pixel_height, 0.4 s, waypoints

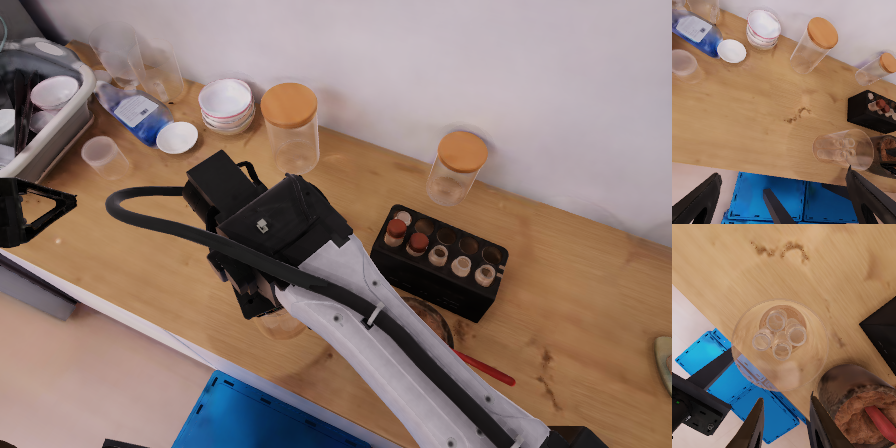R -70 503 184, -10 97 21, 91 0 41, 32. L -337 392 243, 38 71 59, 92 -31 -23, 92. Camera 703, 0 88 48, 100 0 0

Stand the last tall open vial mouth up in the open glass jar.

R278284213503500502499 L034201310500500500500
